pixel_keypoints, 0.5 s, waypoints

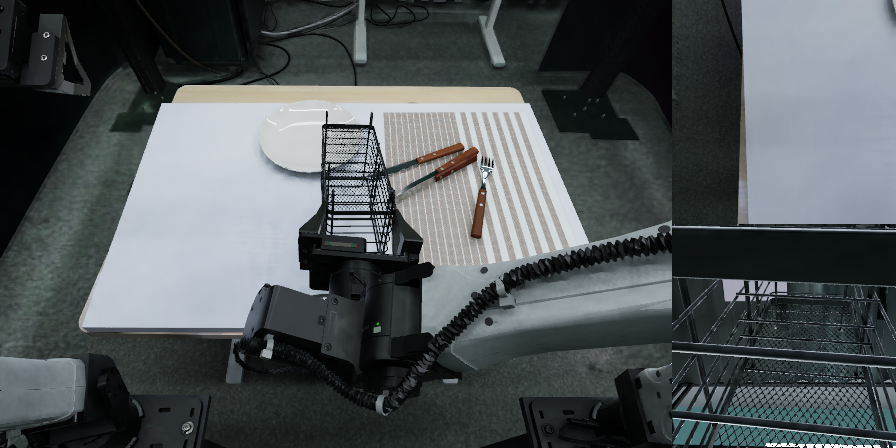R 28 -9 472, 7 -73 68, -100 -8 1, 83. L -308 -143 397, 1 11 99, 100 2 -1, 94. Camera 550, 0 -57 -82

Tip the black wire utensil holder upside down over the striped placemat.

R517666572547529536497530551 L105172499
